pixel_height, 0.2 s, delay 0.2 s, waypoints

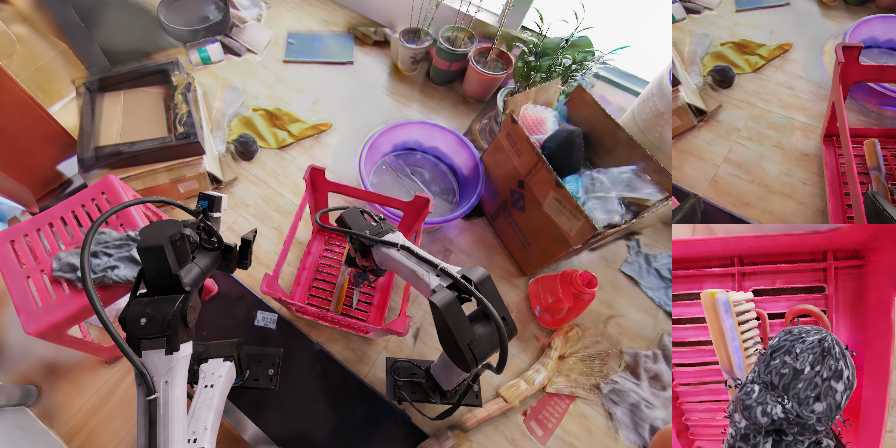R 98 863 297, 6 98 17, 95 0 -32, 35. L -194 617 284, 23 54 81, 96 -1 -27, 91. Camera 1001, 2 90 43, 100 -2 0

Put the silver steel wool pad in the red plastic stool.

R365276091498498498465 L230228384500500500501
